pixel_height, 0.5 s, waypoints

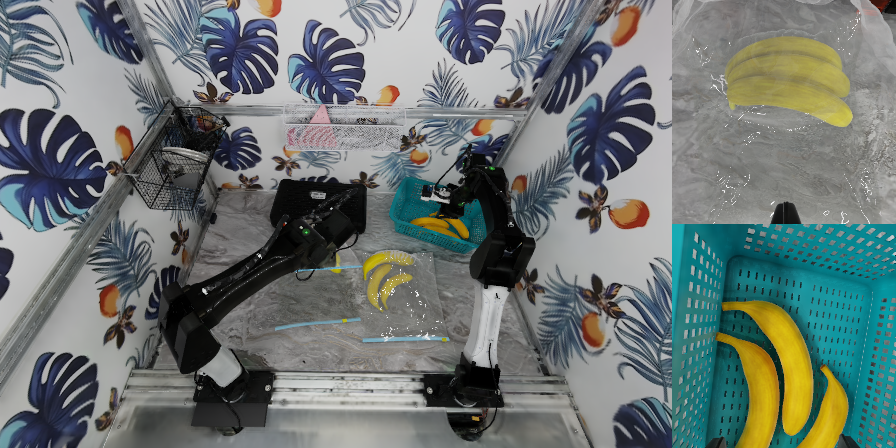R 374 718 649, -24 91 34, 23 -29 93, 55. L -46 653 411, -7 86 50, 100 3 9, 0. Camera 878, 1 78 63, 100 -2 0

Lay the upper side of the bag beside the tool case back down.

R431210220485539508445 L315281176503496499500
